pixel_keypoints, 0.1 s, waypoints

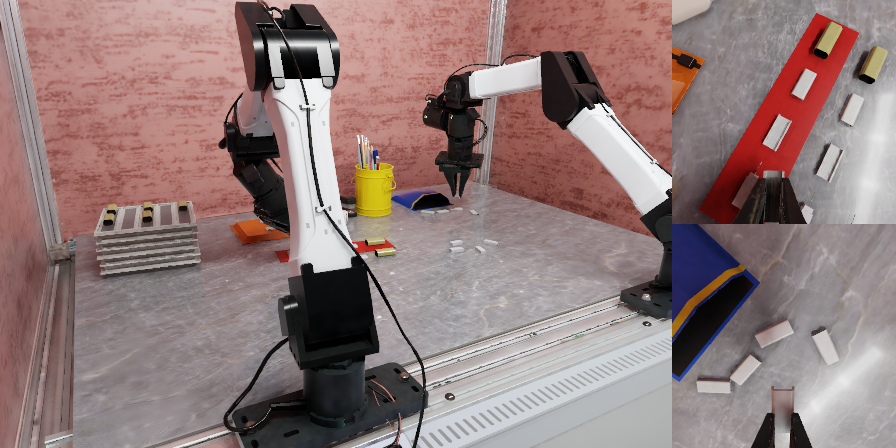R 292 -78 1151, 7 88 46, 92 13 -37, 13. L -59 19 906, 44 60 67, 71 23 -67, 13. Camera 360, 0 -95 -32

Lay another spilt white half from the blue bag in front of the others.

R624378498616449498627450500 L451463464494529457485523457
